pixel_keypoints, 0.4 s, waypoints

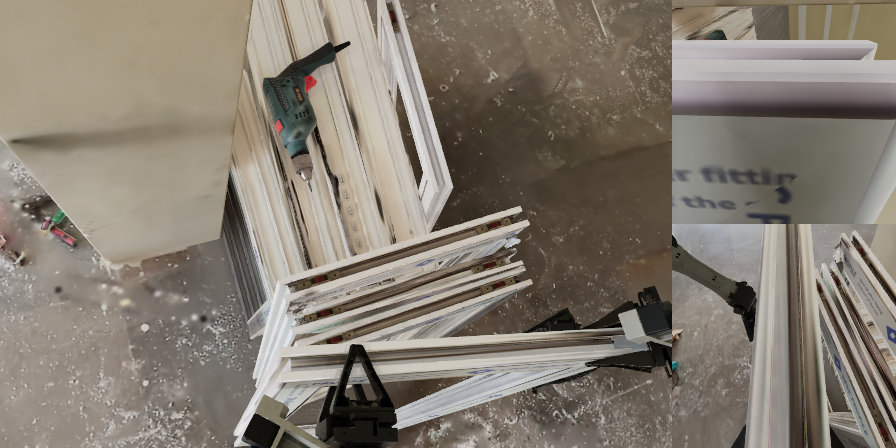R 315 152 655, -87 29 39, -11 -90 43, 35. L 17 153 584, -2 -87 49, 21 -49 -85, 51. Camera 1611, 24 -26 -94

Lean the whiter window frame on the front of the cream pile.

R854651532760714535753690512 L545841535524665538516674478
